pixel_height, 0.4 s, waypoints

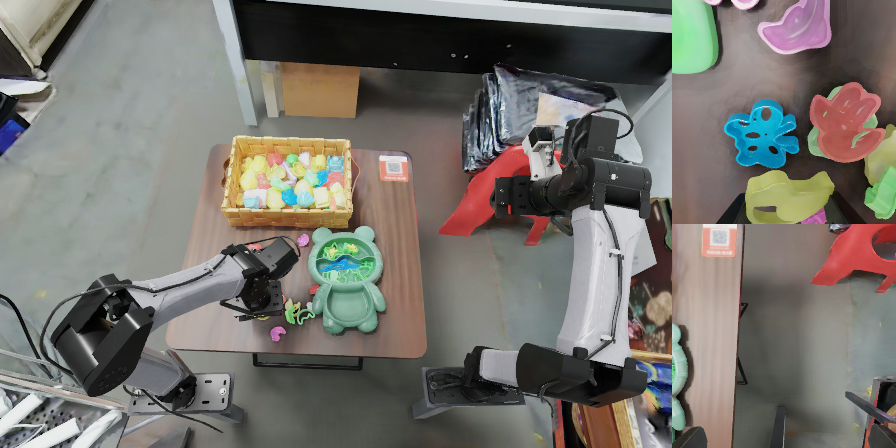R 353 619 410, -1 88 48, 100 1 1, 92. L -145 894 281, 0 100 -1, 99 0 15, 42. Camera 933, 2 87 50, 100 -2 0

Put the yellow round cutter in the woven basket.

R519200314500500500501 L259236135518541499497
